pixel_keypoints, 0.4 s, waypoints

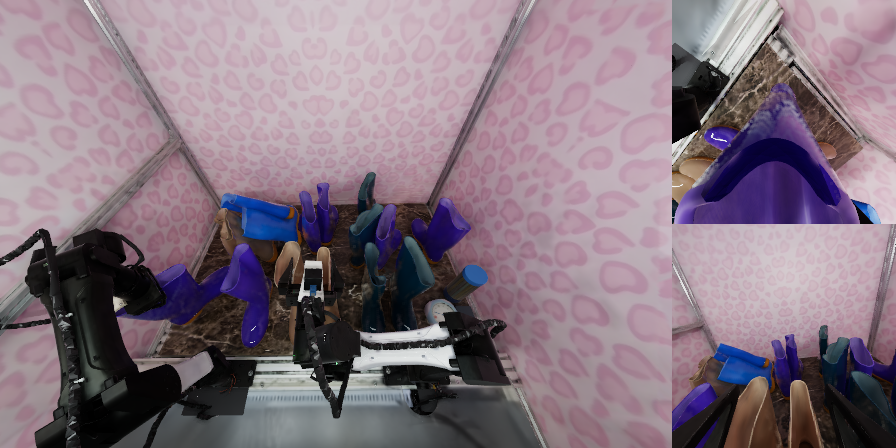R -56 95 480, -4 -80 60, 99 6 14, 92. L -487 196 547, -19 52 83, -69 -67 26, 48. Camera 799, -1 -64 -77

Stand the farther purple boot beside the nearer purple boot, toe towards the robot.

R473641503450560504500561502 L286572517319586511316598522
